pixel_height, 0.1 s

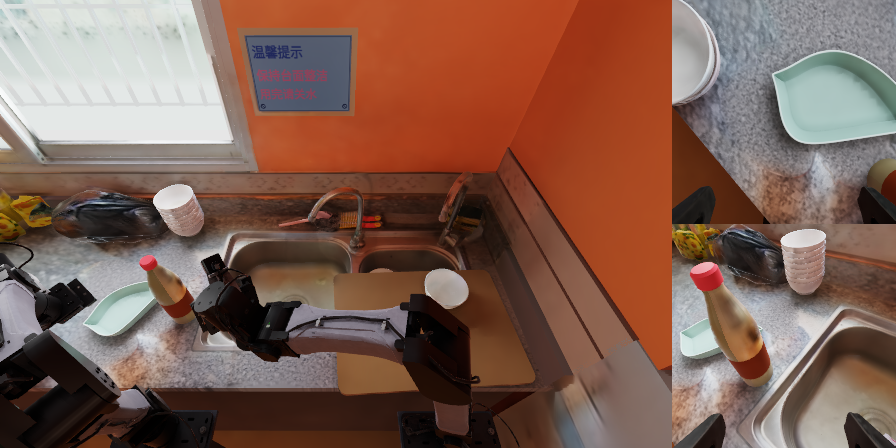R -256 584 344, -60 42 68, 78 12 62, 74. L -599 641 314, -27 91 30, 61 -8 79, 90. Camera 818, 0 73 68, 100 0 0

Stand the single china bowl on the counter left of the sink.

R244292221490513499499 L059314192502497513501
